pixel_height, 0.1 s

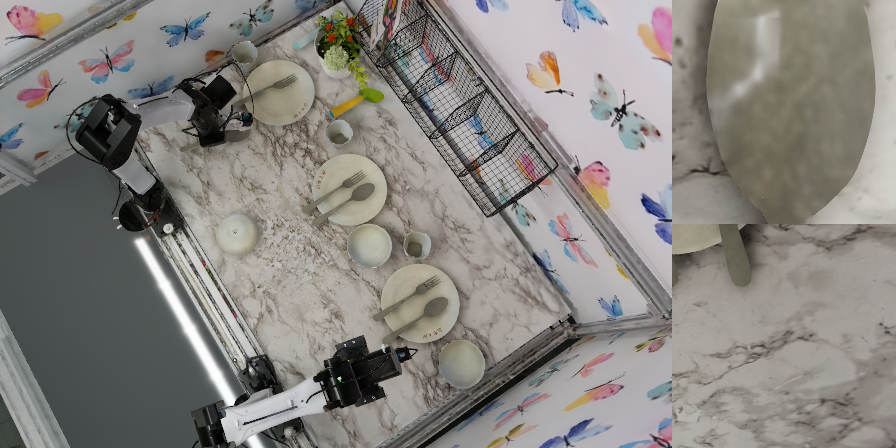R 64 1255 -27, 23 97 9, 34 0 -94, 89. L -333 1427 588, 2 100 2, 24 2 -97, 8. Camera 1445, 0 97 23, 100 0 0

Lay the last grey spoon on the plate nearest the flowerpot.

R365367190500500500501 L216140019497499502492
